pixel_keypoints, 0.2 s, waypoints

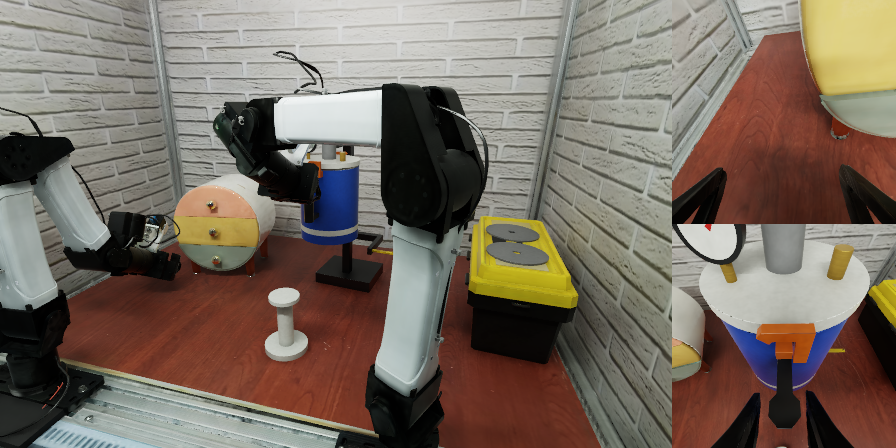R -55 -59 697, 34 20 92, 92 13 -37, 35. L -462 102 948, -3 15 99, 98 20 0, 92. Camera 462, 0 -95 -32

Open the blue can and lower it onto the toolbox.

R441424500467453491476456509 L302554500
